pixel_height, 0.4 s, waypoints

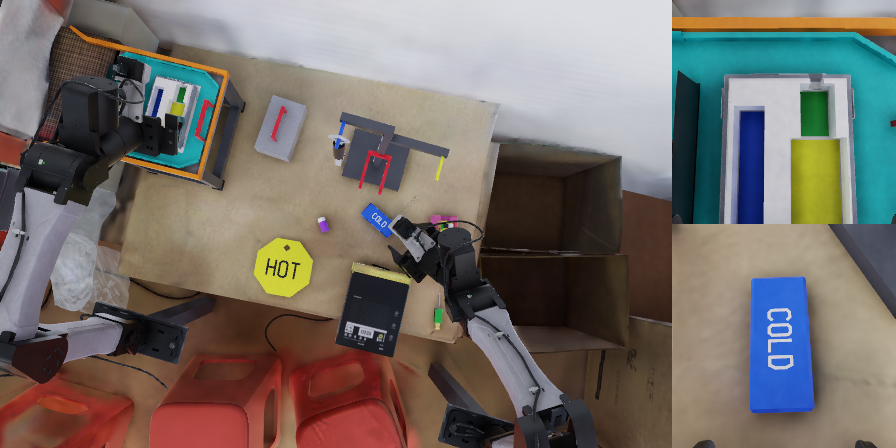R 140 968 29, -49 74 46, 69 0 73, 61. L -323 783 239, 14 83 54, 97 -1 -24, 91. Camera 1010, 0 100 6, 100 0 0

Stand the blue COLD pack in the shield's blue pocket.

R400237045504497504499 L154116227500500500501
